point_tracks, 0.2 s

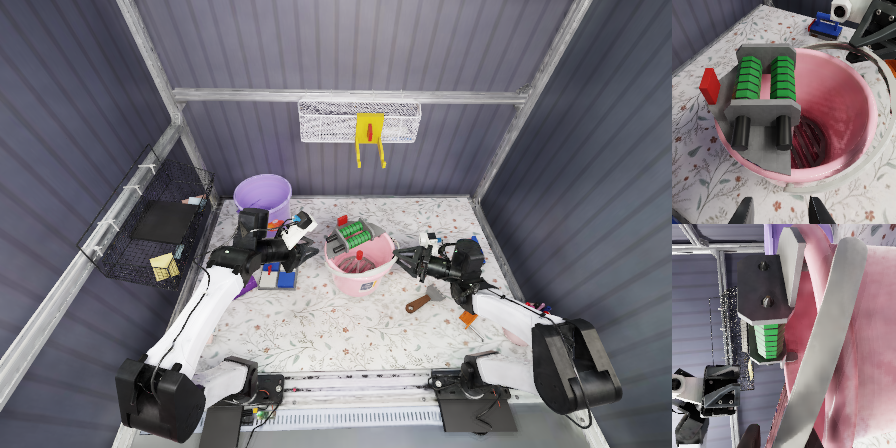R 178 93 795, -90 -24 38, 11 70 71, 23. L -66 63 738, 74 -1 67, 51 66 -55, 31. Camera 878, 1 -64 -76
0: (440.6, 268.4, 0.750)
1: (397.9, 251.4, 0.780)
2: (397.2, 260.5, 0.810)
10: (271.2, 251.0, 0.657)
11: (315.9, 254.3, 0.724)
12: (307.2, 240.8, 0.752)

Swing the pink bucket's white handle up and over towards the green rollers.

0: (440.0, 266.5, 0.748)
1: (397.3, 249.4, 0.777)
2: (396.5, 258.0, 0.807)
10: (270.9, 251.2, 0.657)
11: (315.8, 254.8, 0.723)
12: (307.2, 241.2, 0.751)
